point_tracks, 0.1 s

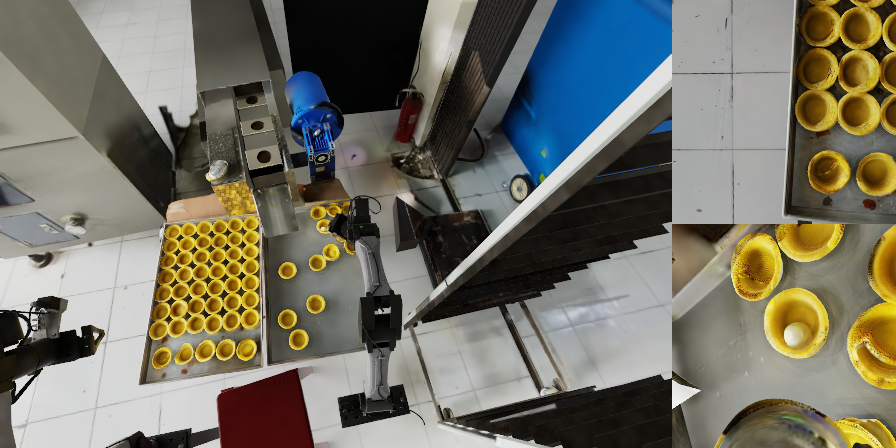R 7 12 1056, -40 -6 92, 80 47 38, 56. L -626 278 727, -10 8 99, 98 -18 11, 92. Camera 1062, 0 -50 -87
0: (353.2, 230.0, 0.946)
1: (329.2, 222.4, 1.041)
2: (346.3, 232.4, 1.070)
10: (34.7, 356.1, 0.608)
11: (103.7, 333.2, 0.733)
12: (54.4, 343.3, 0.720)

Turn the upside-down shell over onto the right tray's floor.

0: (346.0, 236.1, 0.944)
1: (318.4, 229.7, 1.027)
2: (330.7, 245.3, 1.053)
10: (34.6, 356.2, 0.607)
11: (103.7, 333.2, 0.732)
12: (54.4, 343.2, 0.720)
